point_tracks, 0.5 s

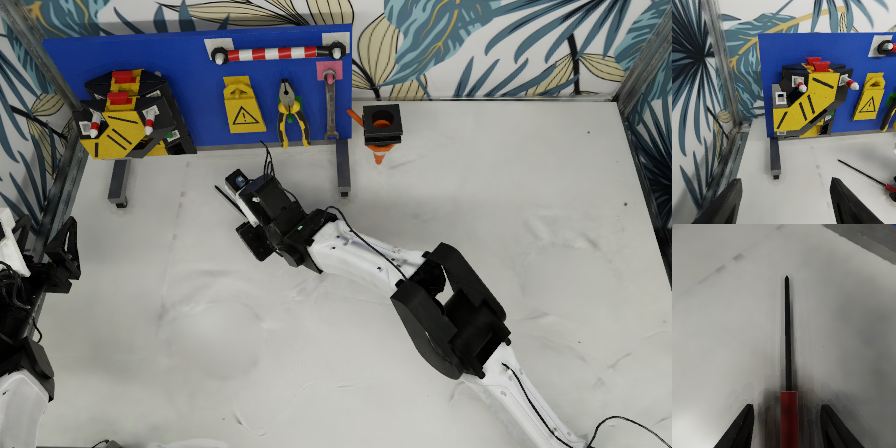R -146 2 957, -46 -9 89, 72 -62 31, 46. L -407 2 731, 7 -83 56, 100 4 -5, 62. Camera 861, -2 -48 -88
0: (280.2, 231.3, 0.851)
1: (242.8, 236.1, 0.947)
2: (270.4, 213.9, 0.967)
10: (12.0, 303.2, 0.663)
11: (75.7, 227.0, 0.729)
12: (19.5, 224.4, 0.733)

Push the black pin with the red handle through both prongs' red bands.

0: (282.8, 233.8, 0.856)
1: (246.6, 239.0, 0.954)
2: (273.5, 217.4, 0.974)
10: (12.0, 303.2, 0.663)
11: (75.7, 227.0, 0.729)
12: (19.5, 224.5, 0.733)
